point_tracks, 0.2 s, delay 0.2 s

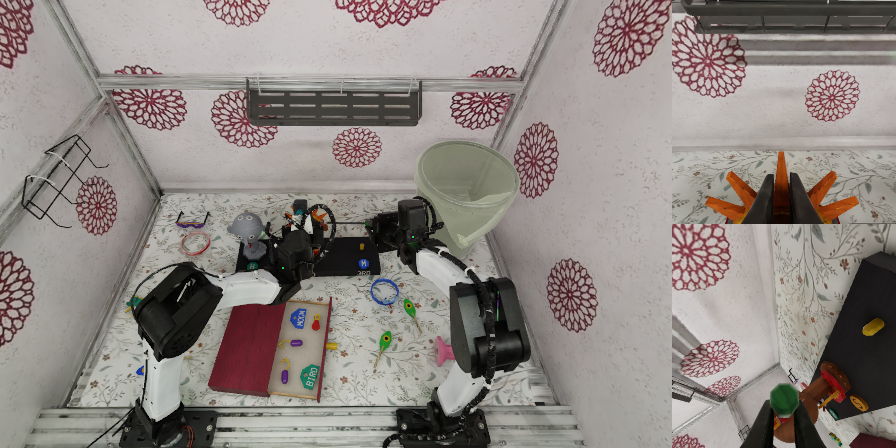R 94 2 936, -50 -23 83, -1 96 26, 15. L -82 -32 900, 0 -76 64, 100 2 2, 10. Camera 887, 1 -64 -77
0: (398.3, 236.1, 0.836)
1: (370.1, 218.6, 0.932)
2: (369.7, 230.7, 0.941)
10: (302.2, 248.5, 0.823)
11: (310.9, 212.0, 0.901)
12: (299.5, 211.8, 0.900)

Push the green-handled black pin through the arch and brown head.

0: (393.8, 243.4, 0.843)
1: (366.7, 221.9, 0.933)
2: (366.3, 228.5, 0.942)
10: (302.2, 248.6, 0.823)
11: (309.0, 212.1, 0.901)
12: (301.5, 211.9, 0.900)
